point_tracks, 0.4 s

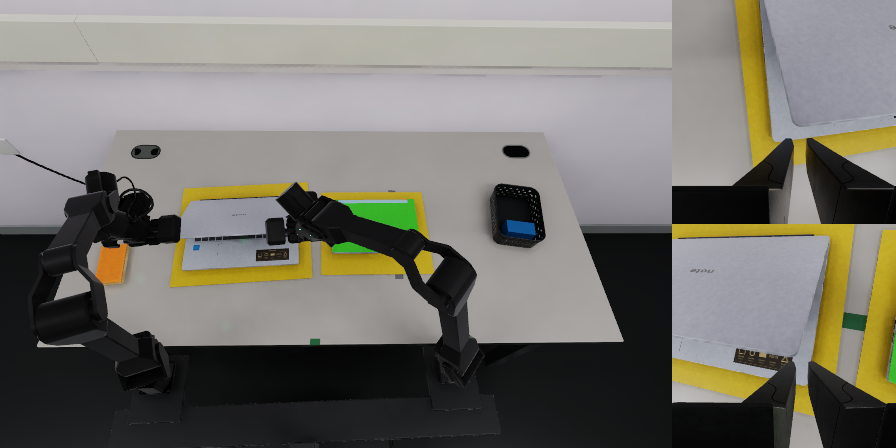R -93 19 961, -33 7 94, 94 -7 34, 12. L -431 36 941, 20 23 95, 98 -9 -18, 12. Camera 1000, 2 -50 -86
0: (312.1, 228.7, 0.848)
1: (292.9, 232.1, 0.956)
2: (305.2, 231.1, 0.966)
10: (125.9, 227.9, 0.827)
11: (166.9, 238.0, 0.939)
12: (155.5, 239.0, 0.944)

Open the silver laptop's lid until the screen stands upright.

0: (304.5, 261.0, 0.895)
1: (283.2, 252.1, 0.997)
2: (292.4, 248.1, 1.006)
10: (173.2, 261.5, 0.832)
11: (203.7, 252.0, 0.949)
12: (194.1, 251.0, 0.951)
